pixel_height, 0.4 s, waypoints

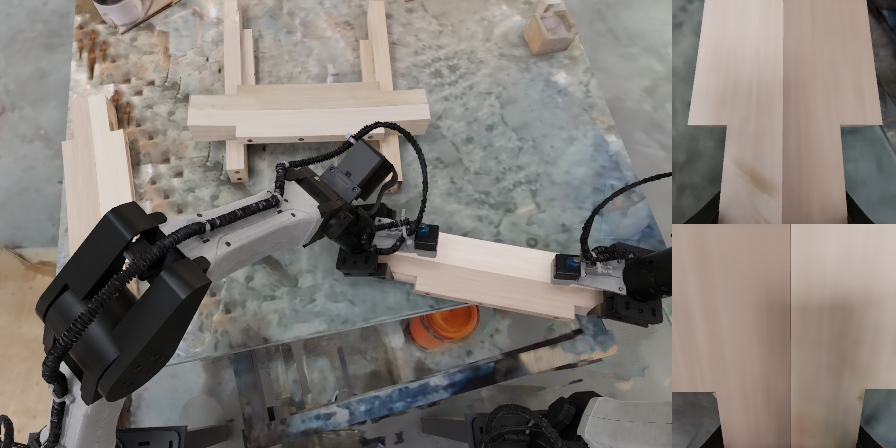R 410 696 159, -15 99 1, 18 1 98, 56. L 102 704 217, 58 81 -13, -20 -1 -98, 56. Camera 723, 2 93 36, 100 -3 0

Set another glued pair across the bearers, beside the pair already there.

R600291045500500501489 L390255039500499500488
